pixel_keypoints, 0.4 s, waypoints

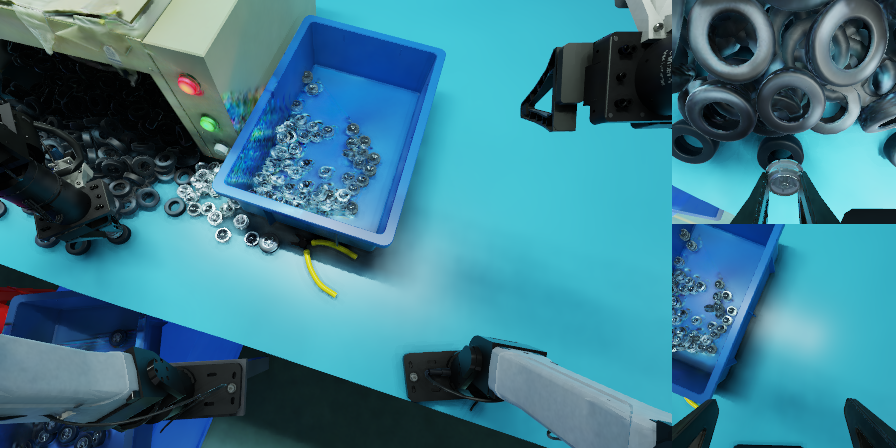R 249 -122 319, -7 -11 99, 100 -4 6, 92. L -399 9 538, -2 38 93, 89 -42 19, 22. Camera 554, 3 -36 -93

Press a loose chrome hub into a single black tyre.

R874255499 L218463507285503504265515507
